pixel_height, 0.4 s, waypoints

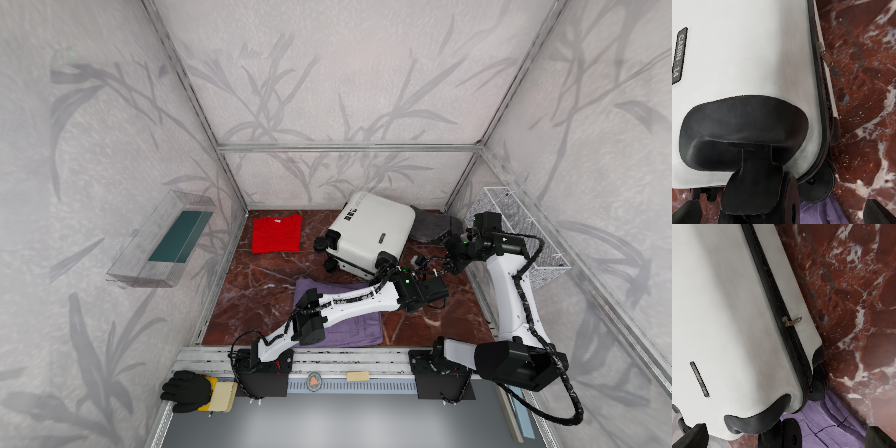R 341 628 396, -33 82 47, 48 57 -66, 82. L 200 687 346, 5 65 76, 75 48 -46, 83. Camera 892, -1 77 64, 100 1 0

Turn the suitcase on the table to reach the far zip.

R438248275511497496501 L385276220463480483501
